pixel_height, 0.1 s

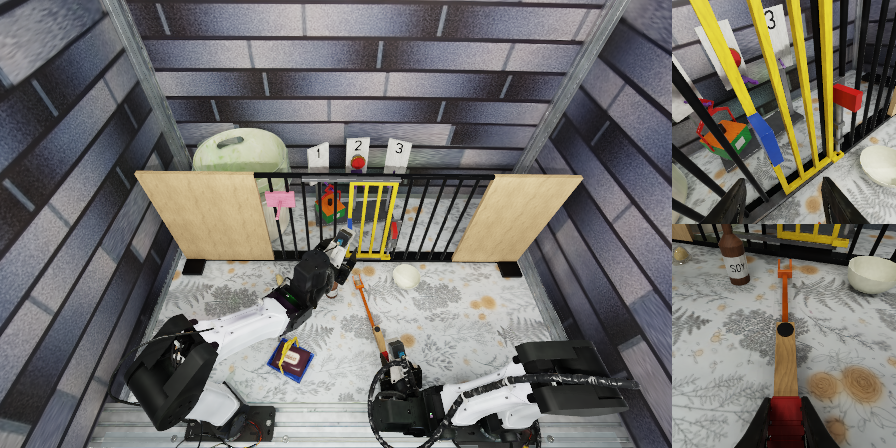R 139 844 268, -23 46 86, 96 -1 27, 23. L 31 671 488, 46 20 86, 84 22 -50, 54. Camera 886, 1 77 64, 100 -1 0

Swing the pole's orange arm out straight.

R387357039501500500489 L345246214500500500501
